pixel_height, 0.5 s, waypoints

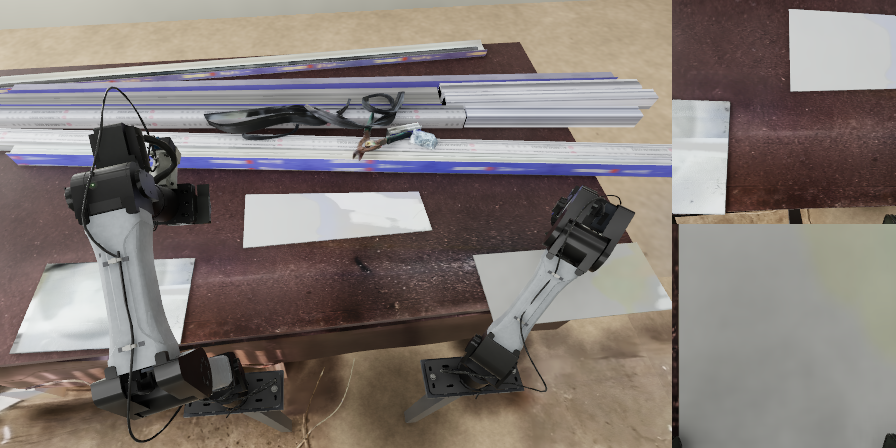R 643 947 478, 49 86 -14, 5 -19 -98, 92. L -294 576 399, -3 87 49, 100 -1 7, 92. Camera 970, -1 84 53, 100 1 0

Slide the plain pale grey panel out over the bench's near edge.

R571257028501499499500
